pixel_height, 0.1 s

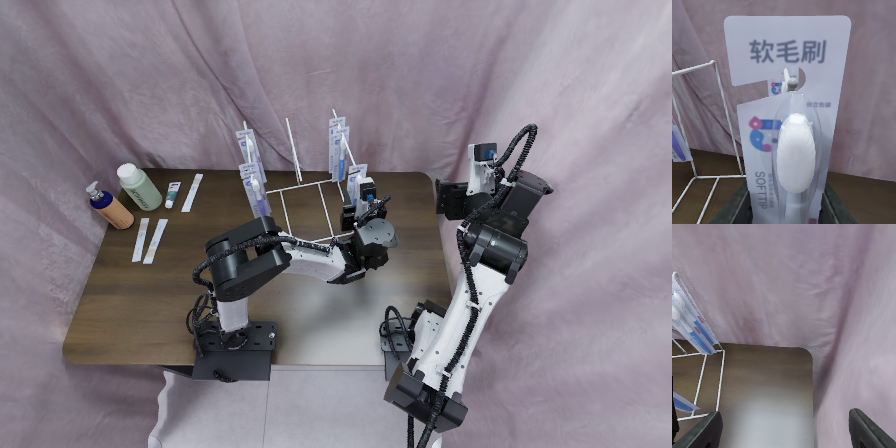R 257 571 426, -9 43 90, 100 0 10, 79. L 51 679 480, -21 0 98, 98 3 21, 41. Camera 907, 1 87 50, 100 -1 0

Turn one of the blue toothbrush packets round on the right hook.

R458182337500500500501 L354189224499501503496
